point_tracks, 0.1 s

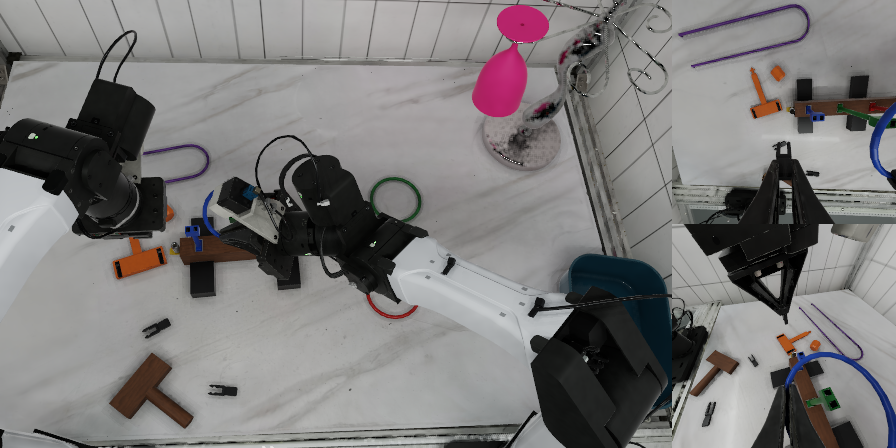R -145 16 719, -91 3 41, 17 -87 45, 6. L -261 -3 707, -9 22 97, 99 -5 10, 12. Camera 849, 6 -42 -90
0: (307.9, 233.8, 0.670)
1: (226.0, 244.8, 0.713)
2: (231.1, 227.6, 0.725)
10: (109.4, 197.6, 0.590)
11: (151.6, 221.1, 0.708)
12: (126.5, 222.2, 0.705)

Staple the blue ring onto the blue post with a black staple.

0: (299.2, 233.5, 0.673)
1: (216.2, 240.3, 0.712)
2: (219.9, 226.9, 0.721)
10: (109.4, 197.6, 0.590)
11: (146.9, 221.2, 0.708)
12: (131.2, 221.9, 0.706)
